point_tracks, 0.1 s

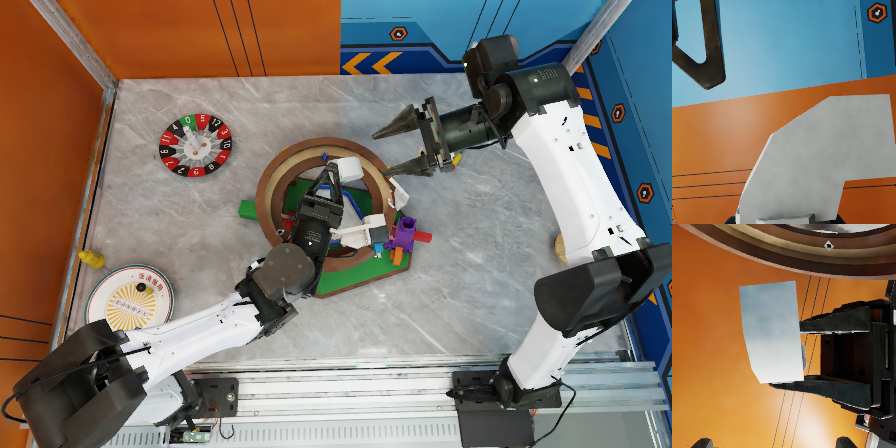R 76 -107 605, -92 26 28, 23 96 -13, 53. L -8 -79 630, 26 -93 24, -16 20 97, 37. Camera 837, 0 -36 -93
0: (465.7, 128.0, 0.571)
1: (380.0, 131.3, 0.610)
2: (391.9, 176.5, 0.600)
10: (309.9, 246.1, 0.601)
11: (328.4, 180.2, 0.658)
12: (333.5, 168.6, 0.603)

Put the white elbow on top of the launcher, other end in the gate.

0: (467.6, 128.3, 0.566)
1: (380.9, 131.6, 0.604)
2: (393.2, 177.4, 0.594)
10: (306.9, 247.0, 0.590)
11: (329.6, 174.4, 0.620)
12: (330.4, 170.8, 0.600)
